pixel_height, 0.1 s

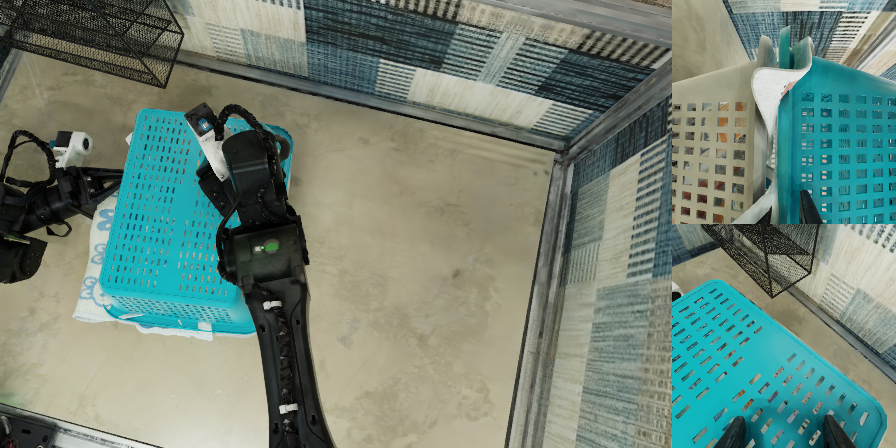R -158 638 253, -46 56 69, 82 -2 57, 49. L -346 746 251, 93 2 38, 2 -100 1, 15. Camera 866, 0 97 23, 100 0 0

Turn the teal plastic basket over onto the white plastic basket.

R231165205491501498501 L119178118501499502506
